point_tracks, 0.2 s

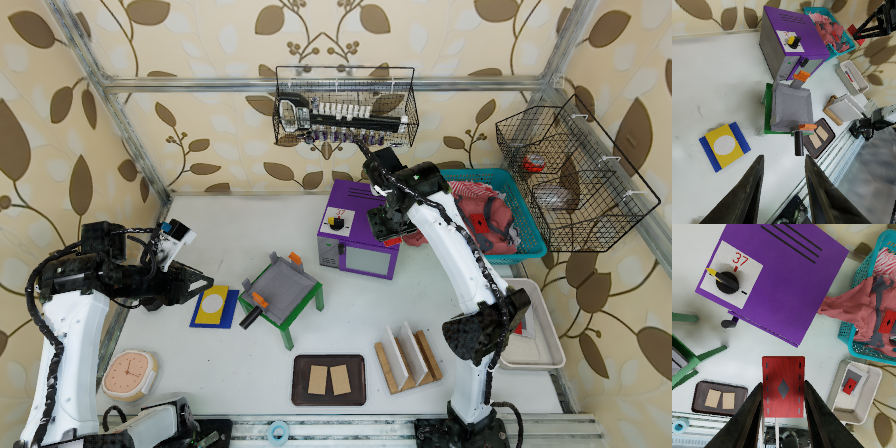R 122 16 801, 2 32 95, 96 -27 7, 39. L -273 112 716, 62 10 78, 75 21 -62, 40. Camera 907, -1 -63 -78
0: (397.1, 212.6, 0.687)
1: (377.3, 234.4, 0.799)
2: (401.6, 227.3, 0.803)
10: (140.4, 280.6, 0.623)
11: (210.1, 283.6, 0.698)
12: (195.0, 274.5, 0.735)

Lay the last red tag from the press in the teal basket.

0: (418.0, 199.3, 0.732)
1: (401.1, 219.3, 0.846)
2: (419.9, 216.1, 0.845)
10: (140.3, 280.6, 0.623)
11: (210.1, 283.6, 0.698)
12: (195.0, 274.5, 0.735)
